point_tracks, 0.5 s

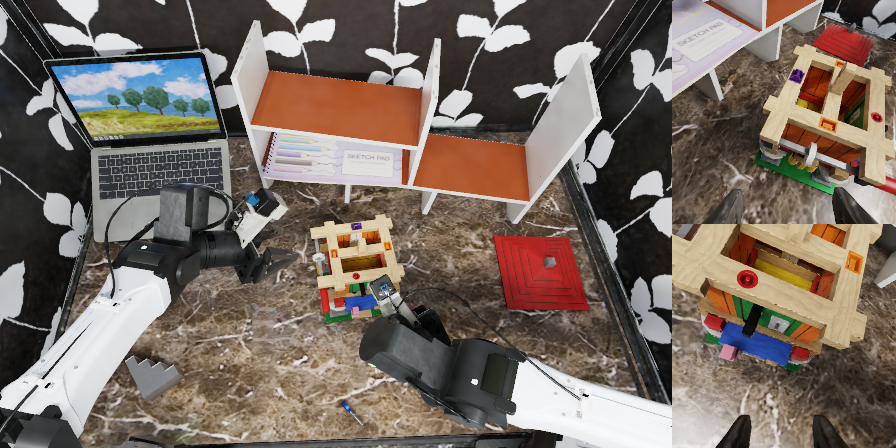R 97 157 674, -16 -20 97, 88 -47 5, 41. L -88 34 699, 77 -4 64, 48 69 -54, 58. Camera 818, 1 -49 -87
0: (421.0, 356.7, 0.557)
1: (378.8, 328.5, 0.672)
2: (411.2, 310.5, 0.675)
10: (217.0, 249.2, 0.623)
11: (293.9, 260.8, 0.678)
12: (275.2, 228.0, 0.720)

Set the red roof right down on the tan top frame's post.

0: (492.6, 318.7, 0.618)
1: (442.9, 308.9, 0.733)
2: (470.7, 290.0, 0.739)
10: (218.2, 245.9, 0.616)
11: (294.0, 258.7, 0.677)
12: (273.0, 227.3, 0.720)
